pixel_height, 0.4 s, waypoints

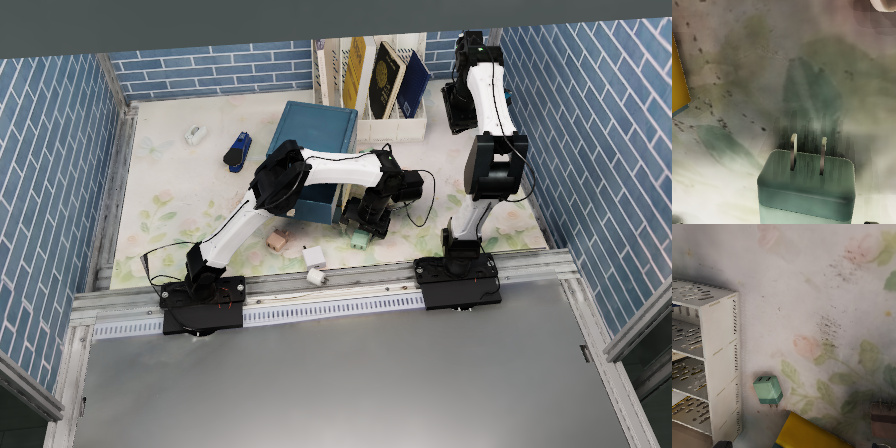R 286 897 1013, -3 94 33, 12 33 -94, 60. L 58 1107 827, -23 97 7, 93 24 -27, 71. Camera 1150, 0 79 61, 100 0 0

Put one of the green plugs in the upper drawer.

R454120253500500500501 L361237024497501499492
